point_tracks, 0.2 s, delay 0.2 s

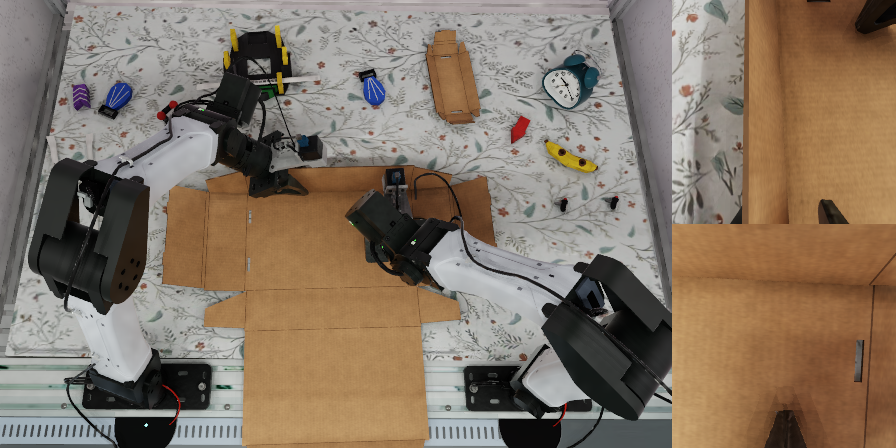R 93 14 891, -5 -15 99, 100 -6 4, 0. L -58 -75 887, 68 28 68, -3 94 -35, 32. Camera 867, 1 -31 -95
0: (401.0, 245.1, 0.773)
1: (383.5, 232.4, 0.891)
2: (394.8, 231.7, 0.892)
10: (247.5, 155.7, 0.805)
11: (301.7, 194.8, 0.877)
12: (303.3, 167.6, 0.896)

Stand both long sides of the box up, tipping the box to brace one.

0: (400.3, 246.5, 0.779)
1: (383.7, 235.1, 0.897)
2: (394.9, 234.4, 0.898)
10: (244.2, 160.6, 0.798)
11: (298.6, 188.3, 0.880)
12: (298.6, 176.0, 0.888)
